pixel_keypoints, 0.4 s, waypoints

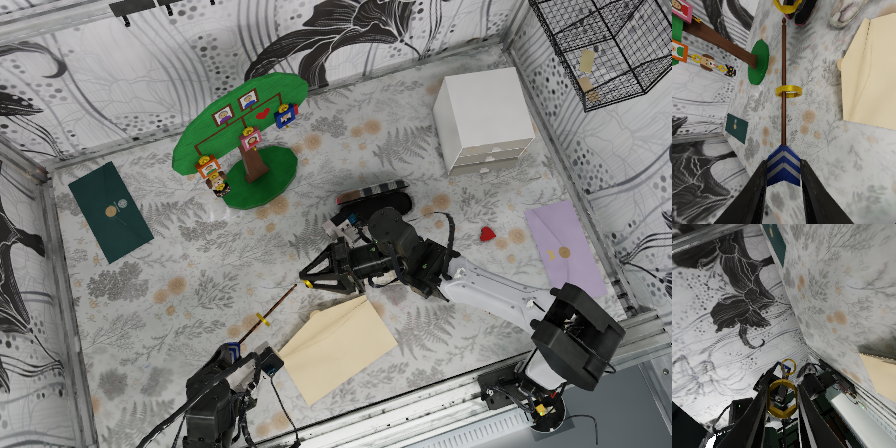R -46 97 937, -93 29 20, 34 56 75, 31. L -182 228 893, -2 -47 88, 59 71 39, 31. Camera 1112, 0 -28 -96

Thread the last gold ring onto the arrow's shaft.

R531555506466578521471585496 L382779499398703493391692506
